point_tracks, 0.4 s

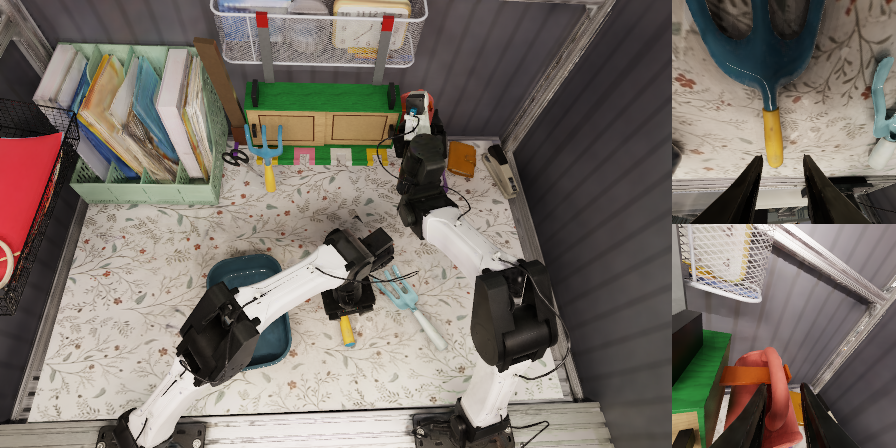R 188 -225 828, 25 -84 47, 93 8 -36, 32. L 28 194 865, 6 63 77, 98 -20 9, 44. Camera 908, 5 -46 -89
0: (417.3, 160.3, 0.771)
1: (413.7, 116.4, 0.838)
2: (439.0, 115.9, 0.819)
10: (346.6, 284.7, 0.772)
11: (363.1, 309.8, 0.867)
12: (334.6, 316.3, 0.862)

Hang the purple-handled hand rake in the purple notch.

0: (417.0, 160.4, 0.771)
1: (413.1, 116.9, 0.838)
2: (438.5, 116.2, 0.819)
10: (324.5, 280.0, 0.733)
11: (341.8, 303.8, 0.834)
12: (311.6, 309.2, 0.828)
